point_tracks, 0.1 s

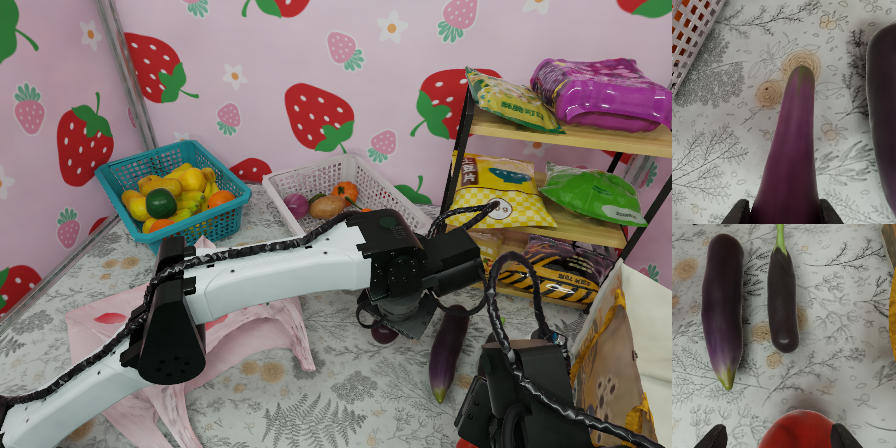R 204 234 510, 20 18 96, 88 40 -25, 56. L 96 144 651, 11 40 91, 84 46 -30, 36. Camera 615, 0 -78 -63
0: (522.2, 443.2, 0.394)
1: (469.4, 394.8, 0.519)
2: (529.0, 426.4, 0.500)
10: (398.3, 296.2, 0.541)
11: (411.6, 322.9, 0.642)
12: (380.9, 304.7, 0.659)

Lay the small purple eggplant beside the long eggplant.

0: (522.3, 443.4, 0.394)
1: (469.1, 394.9, 0.519)
2: (529.5, 426.9, 0.500)
10: (401.2, 313.2, 0.551)
11: (409.6, 335.2, 0.654)
12: (384.8, 322.1, 0.666)
